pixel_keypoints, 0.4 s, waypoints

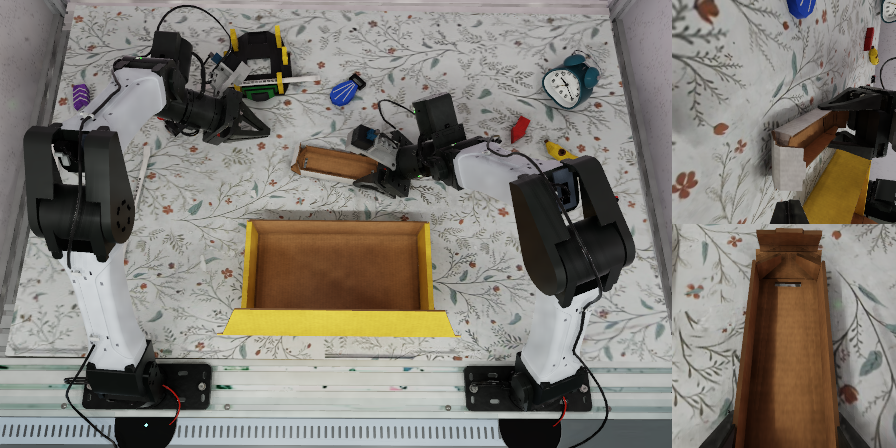R 48 -98 931, -76 6 65, 19 -93 31, 51. L -130 -166 895, 82 17 54, 57 -15 -81, 0. Camera 867, 1 -31 -95

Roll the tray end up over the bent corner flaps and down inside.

R582406500522445501529397499 L362342512429369511425373510
